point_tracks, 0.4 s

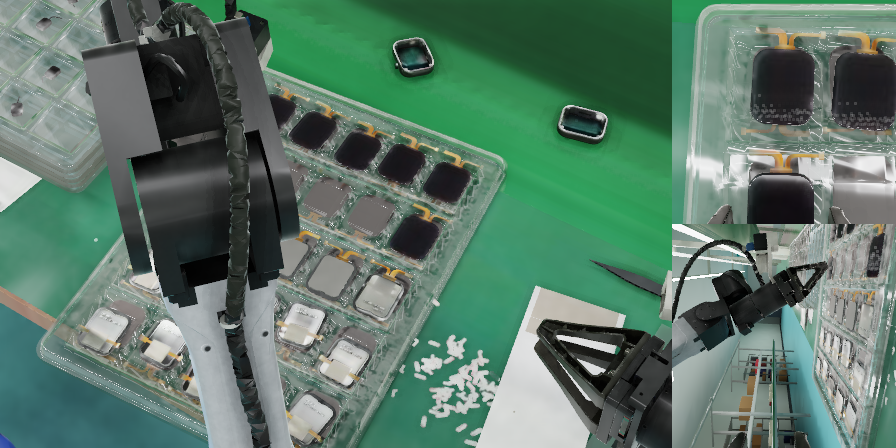R 161 88 856, -78 -49 40, 8 56 83, 24. L -96 -71 1080, 26 8 96, 88 38 -27, 47. Camera 864, 0 -59 -81
0: (697.7, 432.8, 0.808)
1: (555.0, 328.3, 0.838)
2: (550.4, 355.8, 0.874)
10: (184.7, 128.2, 0.965)
11: (264.8, 161.8, 1.071)
12: (204.0, 136.1, 1.089)

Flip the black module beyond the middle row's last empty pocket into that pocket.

0: (697.8, 432.6, 0.808)
1: (555.0, 328.0, 0.838)
2: (550.4, 356.0, 0.874)
10: (186.6, 140.2, 0.976)
11: (267.8, 176.5, 1.080)
12: (206.4, 151.8, 1.100)
